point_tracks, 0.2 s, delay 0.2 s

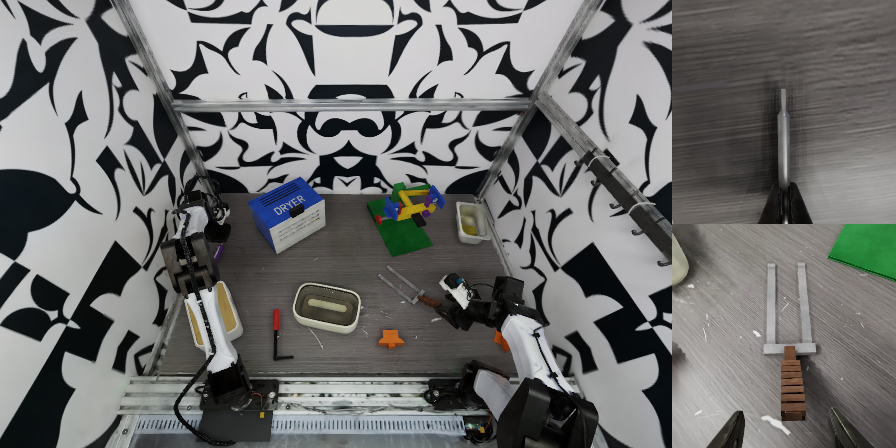R 320 236 842, -52 5 85, 70 -55 46, 59. L -424 58 1070, 3 39 92, 99 11 -7, 6. Camera 894, 0 -62 -78
0: (482.9, 312.3, 0.739)
1: (436.9, 312.9, 0.823)
2: (450.8, 294.8, 0.860)
10: (209.5, 227.3, 0.960)
11: (226.8, 239.8, 1.069)
12: (220.1, 239.0, 1.071)

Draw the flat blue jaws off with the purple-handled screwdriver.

0: (482.7, 307.2, 0.715)
1: (434.3, 305.5, 0.797)
2: (448.0, 288.8, 0.832)
10: (205.2, 218.5, 0.918)
11: (222.6, 232.6, 1.027)
12: (217.2, 232.1, 1.029)
